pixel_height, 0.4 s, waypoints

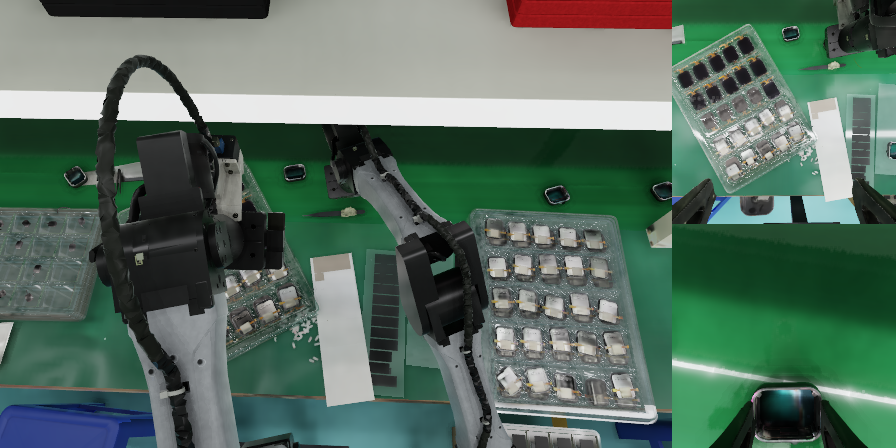R 14 819 491, -5 92 39, 99 -1 16, 45. L -134 528 244, 2 88 48, 100 0 -4, 93. Camera 836, -1 90 44, 100 2 0

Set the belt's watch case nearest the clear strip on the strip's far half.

R375196072501463500495 L238235309
